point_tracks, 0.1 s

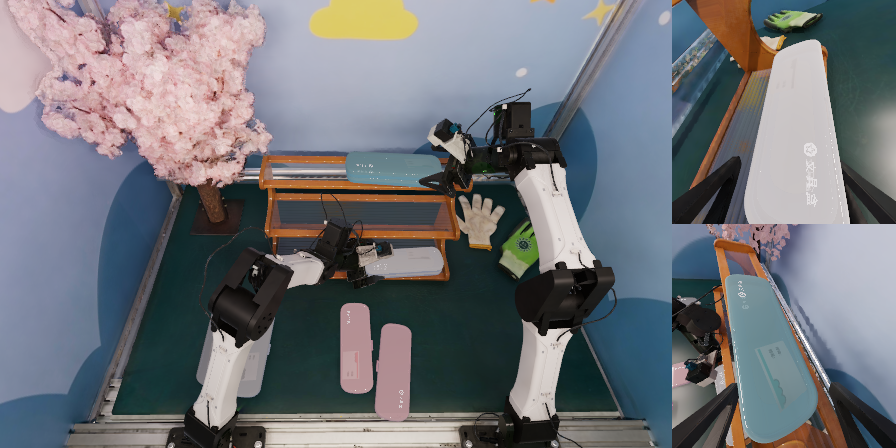R 216 -136 819, -72 -4 69, 39 -85 36, 92. L 111 102 986, 77 9 63, 15 93 -32, 92. Camera 877, 2 -63 -78
0: (484.3, 160.1, 0.736)
1: (423.7, 184.3, 0.799)
2: (438.2, 145.3, 0.839)
10: (343.5, 259.8, 0.910)
11: (380.5, 281.2, 0.968)
12: (372.8, 241.8, 1.004)

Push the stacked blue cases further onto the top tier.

0: (482.8, 161.0, 0.744)
1: (422.8, 185.2, 0.807)
2: (437.9, 147.1, 0.849)
10: (341.7, 258.8, 0.903)
11: (379.0, 280.1, 0.963)
12: (371.0, 240.0, 0.998)
